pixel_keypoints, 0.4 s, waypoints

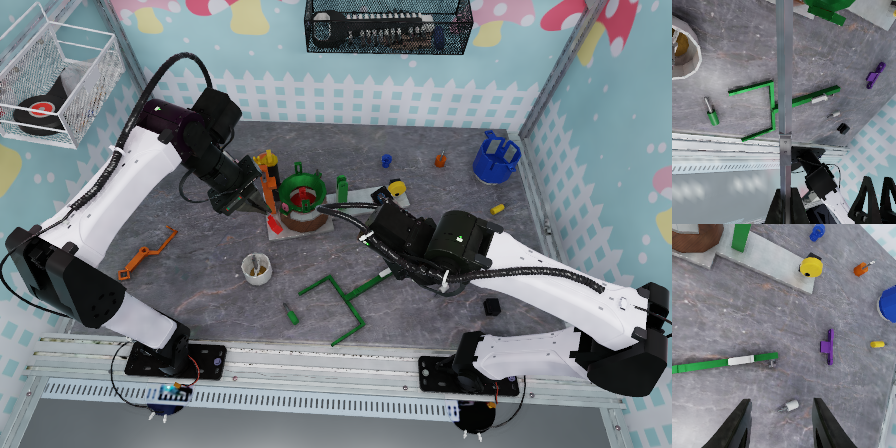R 131 29 720, 3 -15 99, 84 -54 -10, 37. L -137 -30 733, 51 49 70, 74 -66 -8, 5. Camera 845, 1 -56 -83

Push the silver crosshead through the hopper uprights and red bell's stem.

R536566493529534492551510476 L411427566464467536458477541
